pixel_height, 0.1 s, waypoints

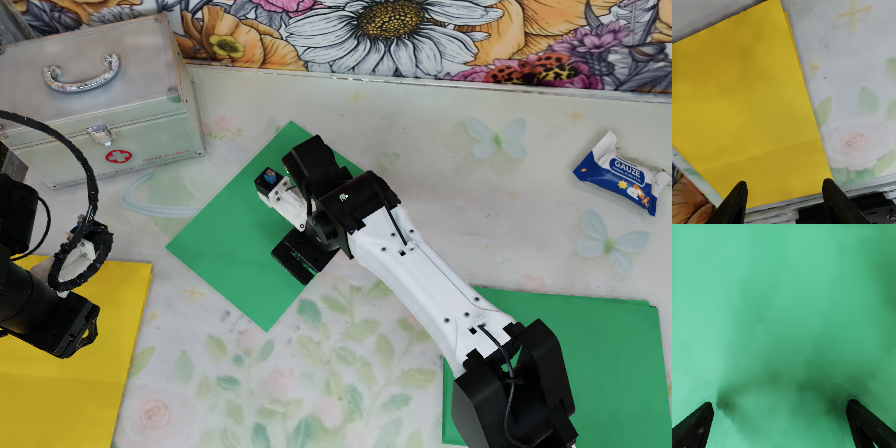R -42 752 300, -28 94 19, 62 2 78, 94. L -329 652 148, -1 100 -1, 92 0 -40, 55. Camera 772, 0 92 40, 100 0 0

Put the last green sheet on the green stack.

R315246006498501496487 L070326120500500500501
